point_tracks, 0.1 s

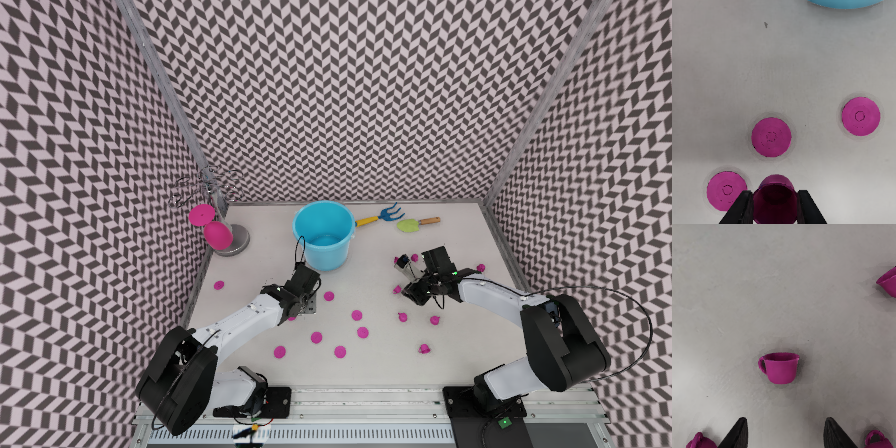R 238 213 897, -34 30 89, 70 -55 45, 44. L -104 241 860, 4 23 97, 100 -2 -4, 26. Camera 887, -2 -64 -77
0: (432.7, 285.6, 0.790)
1: (402.9, 295.5, 0.882)
2: (414.3, 282.7, 0.911)
10: (295.9, 302.7, 0.743)
11: (310.0, 300.7, 0.859)
12: (295.6, 300.8, 0.861)

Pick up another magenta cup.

0: (432.6, 285.2, 0.789)
1: (402.7, 295.2, 0.882)
2: (414.3, 282.1, 0.911)
10: (294.9, 303.0, 0.745)
11: (307.4, 301.8, 0.861)
12: (295.1, 301.8, 0.862)
